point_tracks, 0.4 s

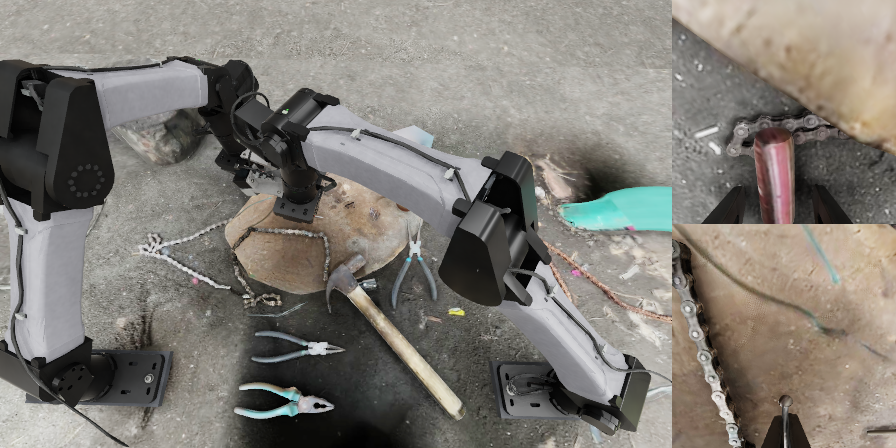R -65 -25 585, -8 38 92, 24 -89 38, 4. L -186 -119 703, 16 47 87, -37 85 -39, 45. Camera 808, 0 -40 -92
0: (300.4, 179.1, 0.474)
1: (300.3, 216.6, 0.581)
2: (303.8, 205.6, 0.590)
10: (231.4, 134.9, 0.598)
11: (248.5, 183.7, 0.690)
12: (261.8, 161.8, 0.715)

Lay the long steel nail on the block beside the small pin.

0: (300.3, 183.0, 0.488)
1: (301.1, 218.5, 0.594)
2: (304.0, 209.6, 0.602)
10: (231.4, 134.9, 0.598)
11: (248.5, 183.5, 0.690)
12: (261.6, 161.8, 0.715)
